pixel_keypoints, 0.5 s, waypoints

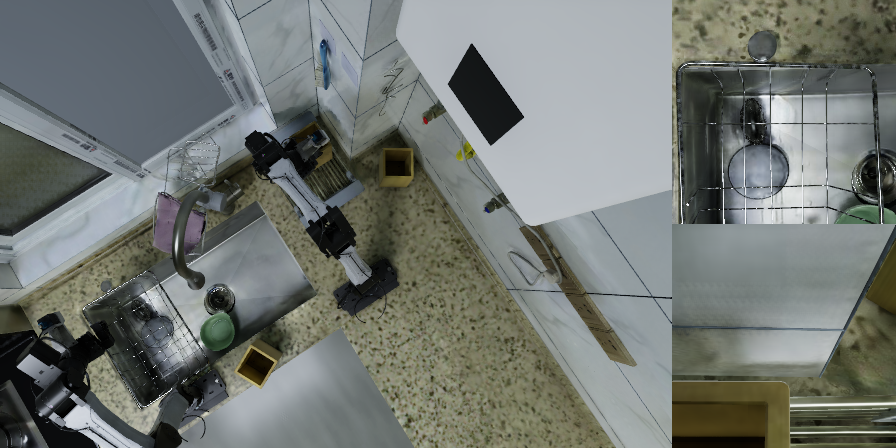R -52 -202 1374, 62 -31 72, 56 82 -12, 7. L -614 273 1185, -24 -30 92, 85 -52 5, 95. Camera 1510, 0 -11 -99

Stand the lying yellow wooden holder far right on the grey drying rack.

R456407508482389508486396509 L240706500
